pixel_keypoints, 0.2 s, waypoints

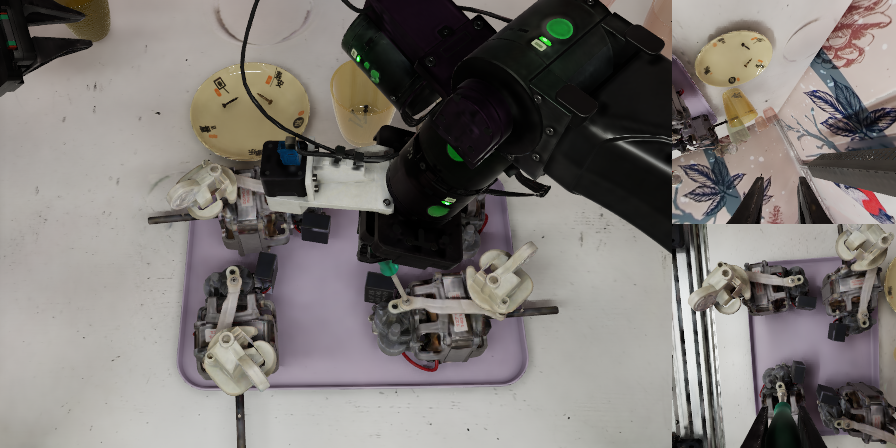R 29 14 556, -36 43 83, 4 -88 47, 19. L -254 -187 653, 67 -22 71, -26 -97 -5, 22. Camera 728, 0 -44 -90

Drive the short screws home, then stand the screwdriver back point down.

R613436515552561522552529507 L123215500234178500247248500
